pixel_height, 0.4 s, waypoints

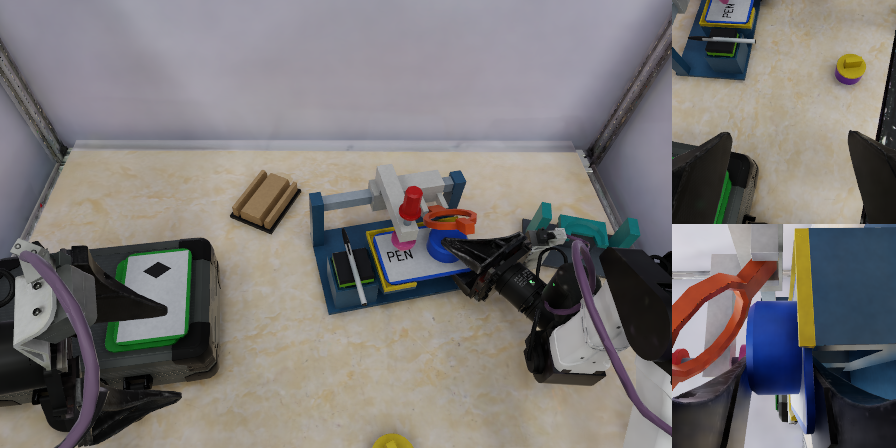R 195 622 425, -61 1 79, 0 100 -2, 34. L -163 438 179, 89 32 33, 34 3 -94, 87. Camera 719, 1 79 61, 100 -2 0

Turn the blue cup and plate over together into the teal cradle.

R463255112502500500466 L160350281
